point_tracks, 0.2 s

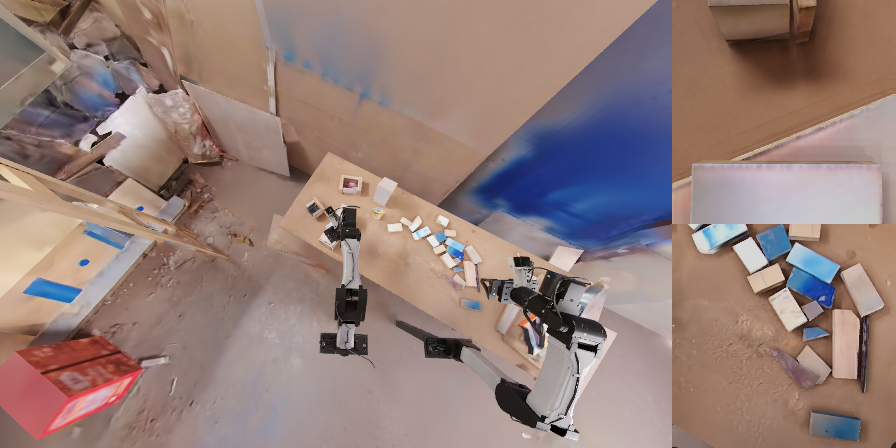R 550 195 714, 1 -17 99, 100 2 -1, 92. L -1 15 1002, -30 -11 95, 81 -56 18, 92. Camera 1058, 1 -31 -95
0: (529.5, 300.0, 0.595)
1: (481.3, 280.9, 0.714)
2: (514.5, 281.8, 0.713)
10: (344.2, 230.8, 0.888)
11: (345.2, 220.6, 1.012)
12: (326.3, 233.8, 0.992)

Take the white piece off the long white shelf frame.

10: (344.3, 230.7, 0.888)
11: (345.2, 220.5, 1.012)
12: (326.3, 233.7, 0.992)
